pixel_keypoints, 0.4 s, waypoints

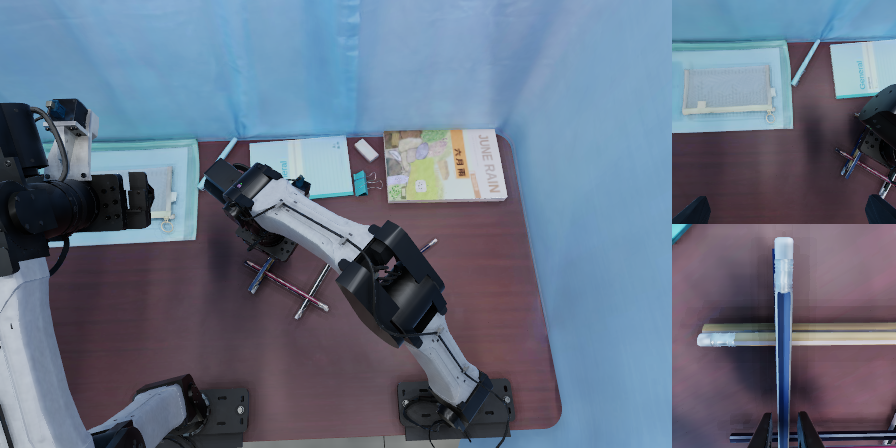R -113 45 863, 0 36 93, 87 47 -18, 18. L -295 -37 603, -1 -16 99, 100 -3 1, 95. Camera 867, 1 -36 -93

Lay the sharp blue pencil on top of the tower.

R451491443447518452467537450 L225475500
